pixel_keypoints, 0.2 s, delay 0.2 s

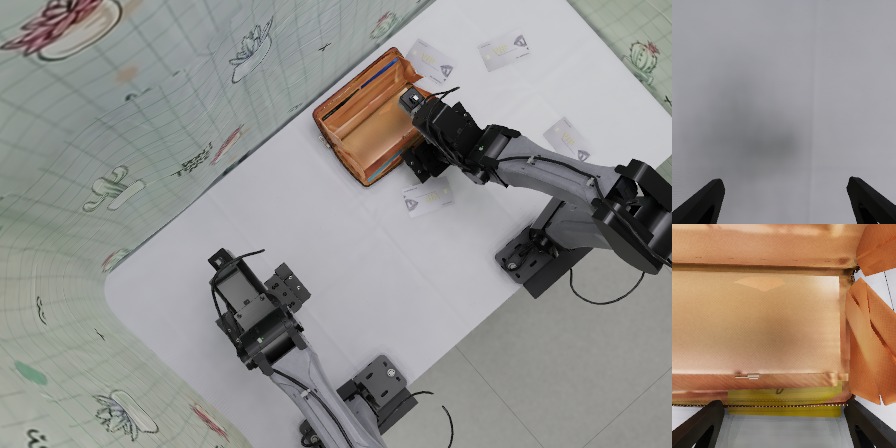R 164 -154 1276, -27 -23 94, 74 -67 5, 91. L -122 123 1156, -16 -10 98, 76 -65 6, 91. Camera 1280, 0 -9 -100

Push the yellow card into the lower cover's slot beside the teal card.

R624391489573404488616345489 L431638500453578500399647500
